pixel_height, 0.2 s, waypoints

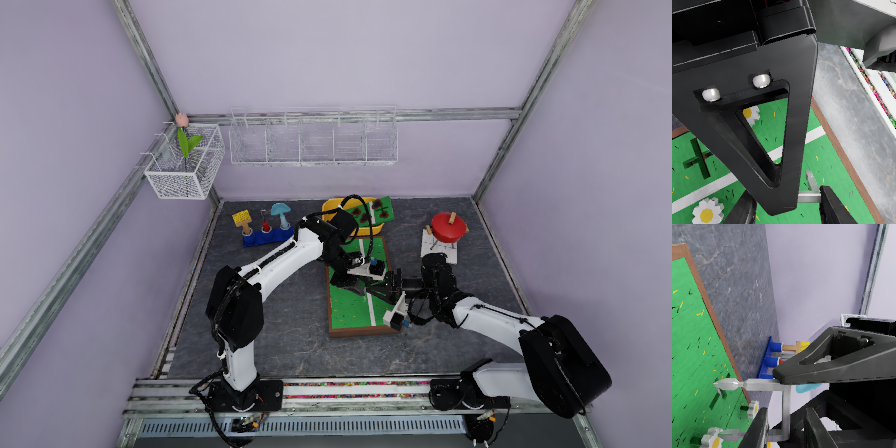R 89 709 356, -97 20 12, -19 -98 10, 20. L 72 708 358, 58 77 -25, -39 0 -92, 38. Camera 877, -1 77 64, 100 1 0

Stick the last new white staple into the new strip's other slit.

R369287167500500500501 L363286169500500500495
